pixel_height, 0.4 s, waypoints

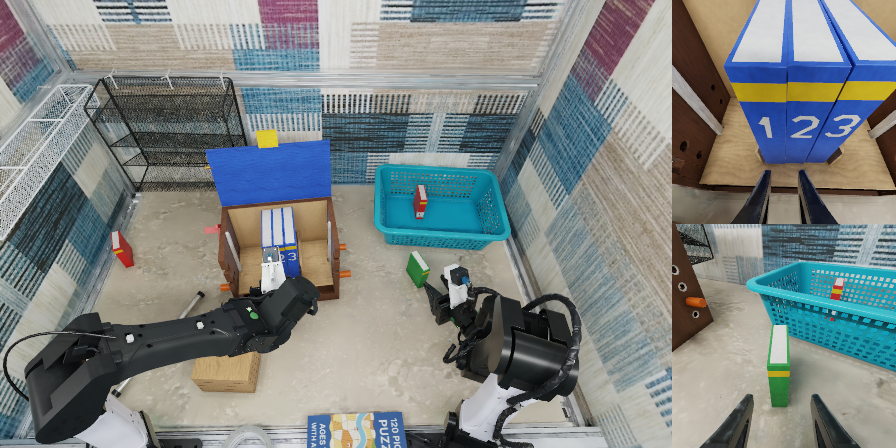R 242 798 464, -38 21 90, 92 0 39, 43. L -131 732 439, -12 47 87, 99 1 14, 20. Camera 876, 0 78 63, 100 0 0

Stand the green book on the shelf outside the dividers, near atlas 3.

R427274071501500500501 L258285144508500497506
